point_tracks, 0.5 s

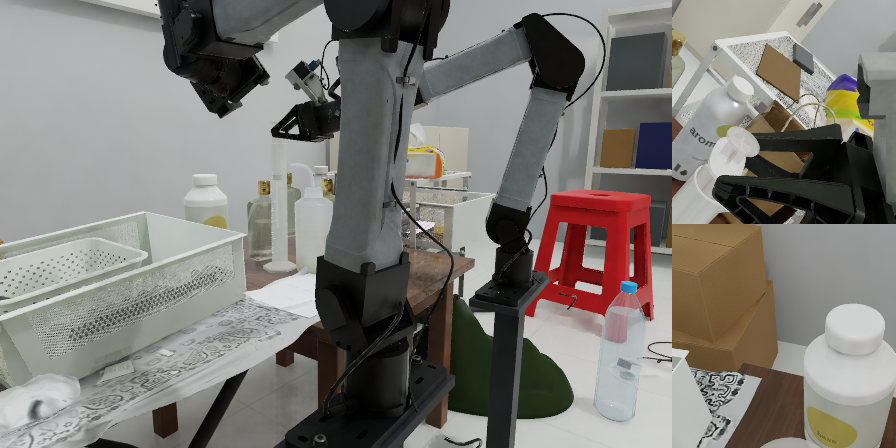R -106 -179 889, -93 20 30, 28 -14 95, 41. L -143 -224 760, 27 -3 96, 79 -57 -24, 57. Camera 263, 0 -98 -19
0: (338.8, 115.4, 0.852)
1: (275.2, 131.7, 0.860)
2: (287.5, 133.2, 0.918)
10: (212.2, 68.7, 0.645)
11: (267.7, 75.0, 0.751)
12: (233.5, 104.4, 0.769)

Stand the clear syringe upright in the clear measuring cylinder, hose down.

0: (339.9, 124.8, 0.854)
1: (277.4, 142.1, 0.866)
2: (289.2, 142.6, 0.920)
10: (212.1, 68.6, 0.645)
11: (267.6, 75.0, 0.751)
12: (233.5, 104.3, 0.769)
